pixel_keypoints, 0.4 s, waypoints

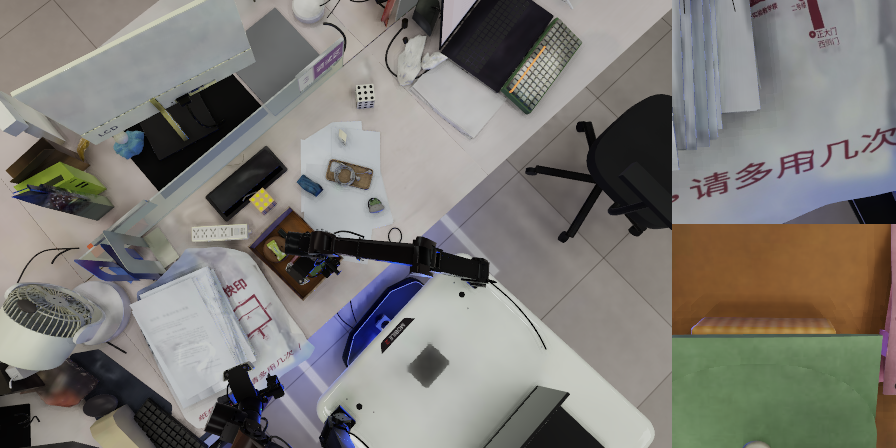R -59 101 1214, -8 24 97, -72 -68 11, 68. L -218 421 1056, -13 -20 97, 93 -36 5, 87. Camera 1279, 0 -13 -99

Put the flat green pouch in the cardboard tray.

R483539509490562509472536507 L415781500438724500398749500
